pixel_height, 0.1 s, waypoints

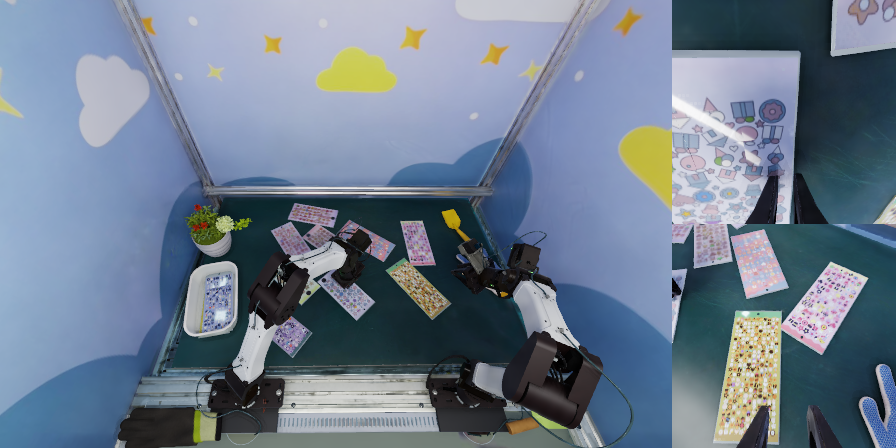R 385 743 429, -44 66 61, 81 1 58, 28. L 58 874 463, 14 98 13, 70 -19 69, 12. Camera 893, 1 77 64, 100 -1 0

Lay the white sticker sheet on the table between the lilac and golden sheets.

R458270151500499501499 L350280020500500499510
